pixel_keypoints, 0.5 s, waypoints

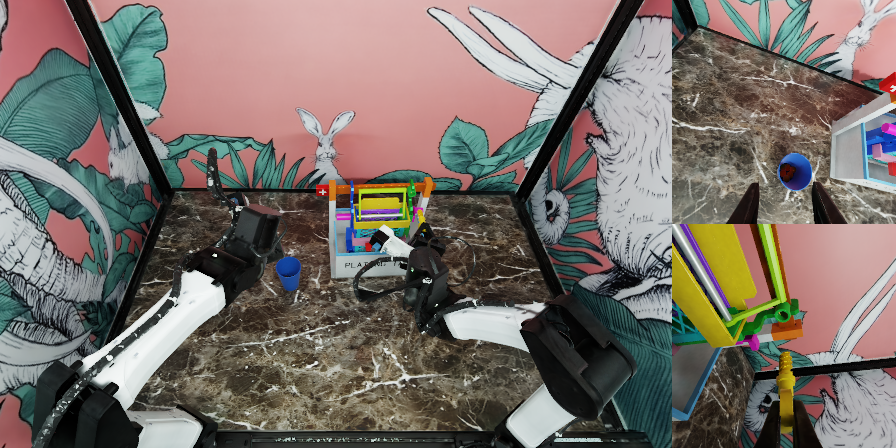R 201 13 865, 22 -70 68, 23 -64 -73, 7. L -163 35 807, -9 -20 98, 95 -32 2, 35. Camera 887, 1 -64 -76

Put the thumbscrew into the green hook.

R579562535581501519583493524 L417548500437517500411532500
